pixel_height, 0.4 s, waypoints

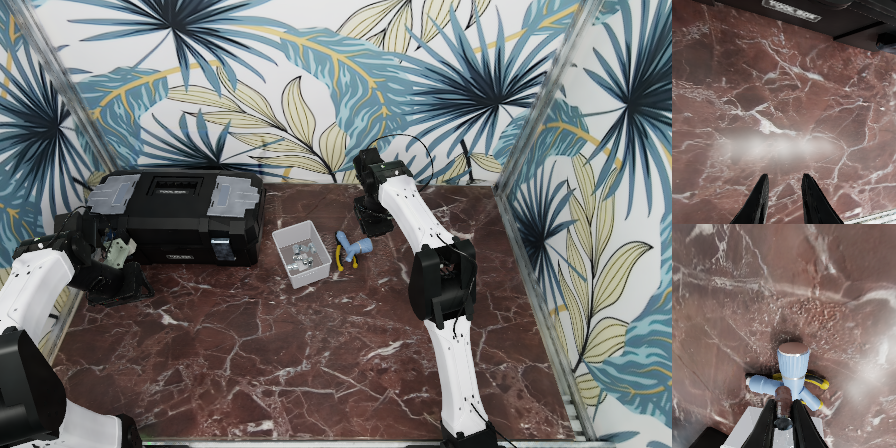R 92 781 606, -4 97 22, 33 22 -92, 14. L -395 751 404, 27 93 24, 95 -30 11, 27. Camera 880, 1 78 62, 100 -1 0

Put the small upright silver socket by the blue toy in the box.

R342219144515502505494 L143295130500500500499
